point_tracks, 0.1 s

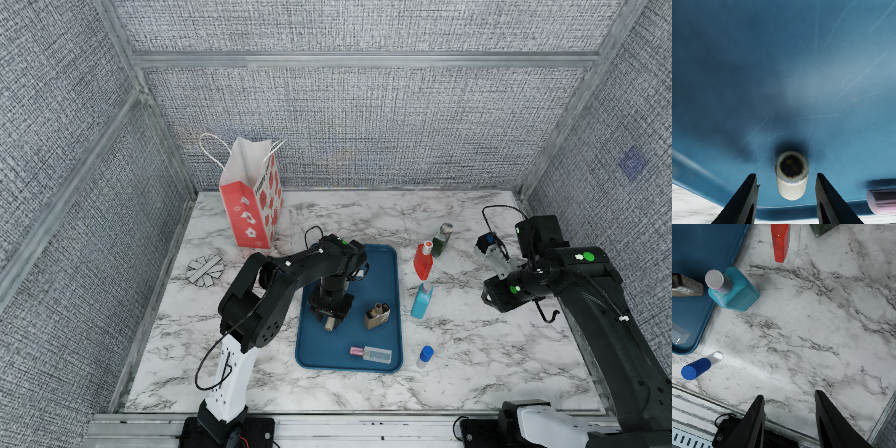R 335 150 750, -13 36 92, 91 -33 25, 36. L -19 253 915, -9 80 60, 94 27 -22, 43. Camera 896, -1 -63 -78
0: (528.7, 282.7, 0.639)
1: (482.5, 299.3, 0.743)
2: (503.5, 289.3, 0.757)
10: (332.6, 289.4, 0.843)
11: (340.1, 325.0, 0.908)
12: (317.6, 317.1, 0.922)

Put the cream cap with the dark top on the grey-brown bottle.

0: (528.7, 282.9, 0.639)
1: (482.5, 299.5, 0.743)
2: (503.7, 289.4, 0.757)
10: (334.0, 290.3, 0.846)
11: (342.5, 324.3, 0.915)
12: (319.7, 316.7, 0.928)
